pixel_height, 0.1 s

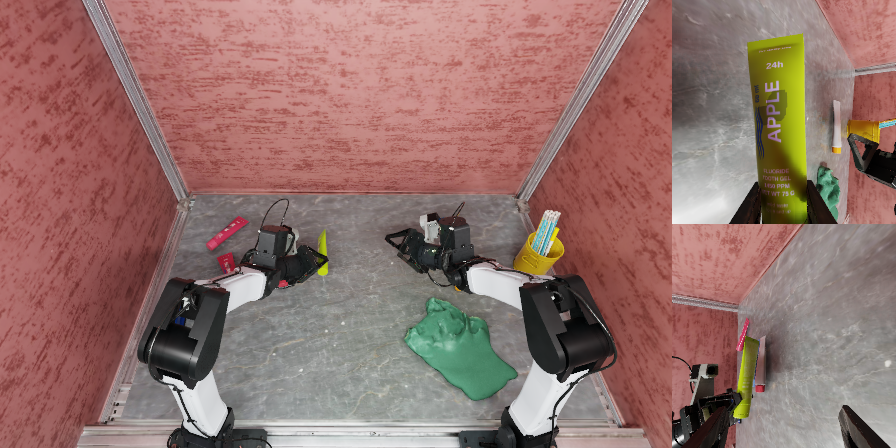R 164 768 555, -69 46 56, 55 83 -1, 74. L -36 797 524, 66 57 49, 60 -79 10, 27. Camera 898, 0 77 64, 100 -1 0

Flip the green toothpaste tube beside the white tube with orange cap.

R379246136499500530501 L334253148511501466473
